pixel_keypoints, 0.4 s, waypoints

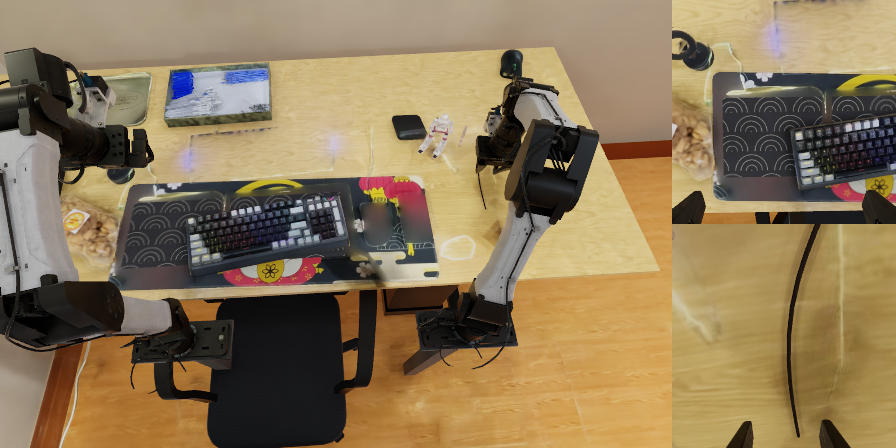R 383 -139 962, 0 44 90, 99 9 -4, 40. L -390 -122 694, -1 3 100, 100 -4 1, 95. Camera 862, -1 -46 -89

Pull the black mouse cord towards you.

R667383523638427519659429519
